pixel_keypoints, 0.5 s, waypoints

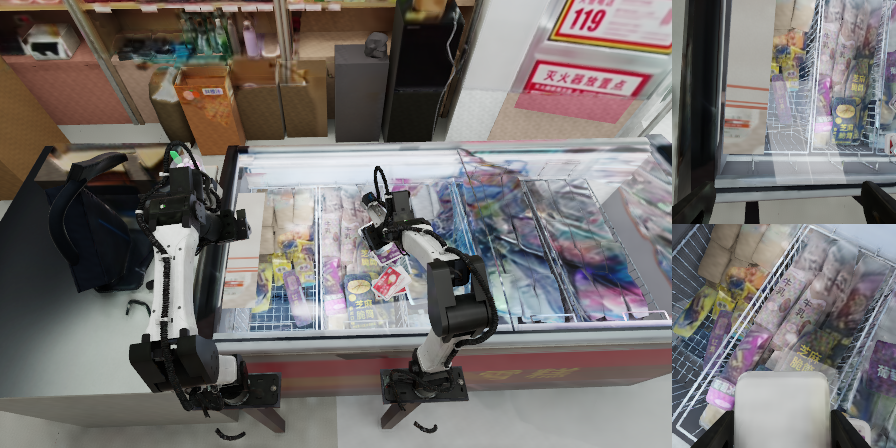R 106 24 1067, -33 4 94, 84 -45 31, 60. L -252 24 863, 16 16 97, 97 -22 -12, 94. Camera 991, 0 -57 -82

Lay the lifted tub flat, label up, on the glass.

R543493482501492443518503467 L398506648448478571432524619
